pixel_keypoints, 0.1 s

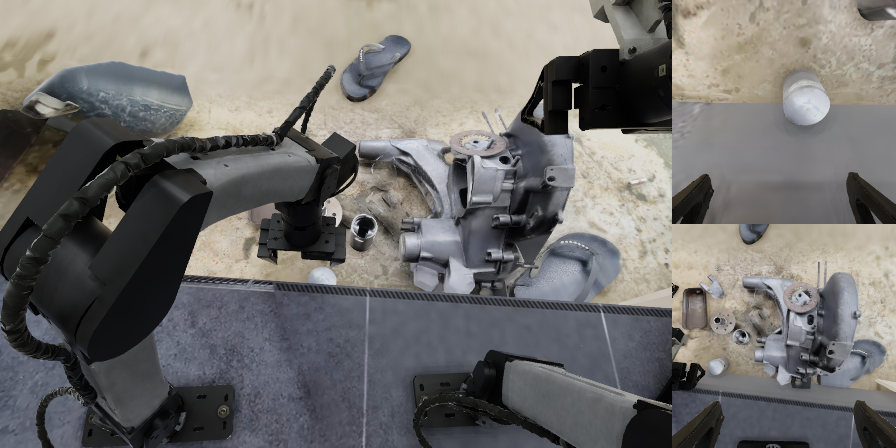R 251 -116 395, -6 -5 100, 100 -3 6, 93. L -55 61 641, -5 56 83, 100 6 2, 93. Camera 776, 3 -41 -91

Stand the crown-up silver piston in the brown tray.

L476504559508568542445563542
